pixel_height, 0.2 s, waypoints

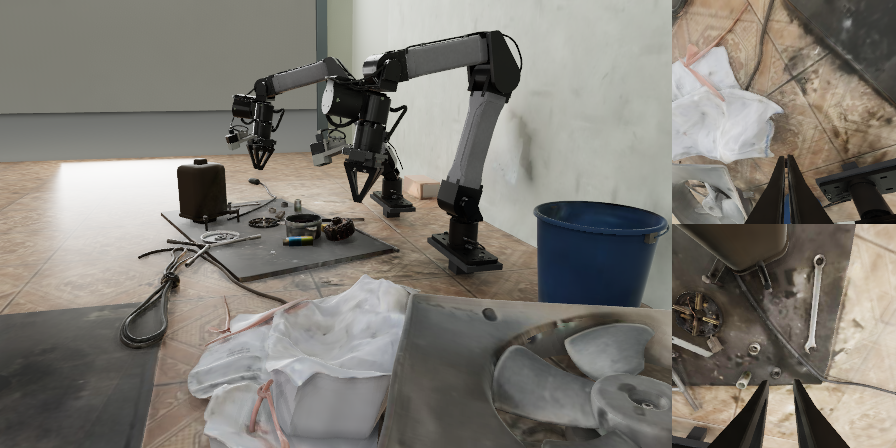R -251 267 1652, -14 99 -8, -51 0 86, 28. L 43 221 993, -19 98 -12, 34 18 92, 5. Camera 410, 0 27 96, 100 0 0

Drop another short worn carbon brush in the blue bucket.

R258165144500500500501 L372187214496492506496
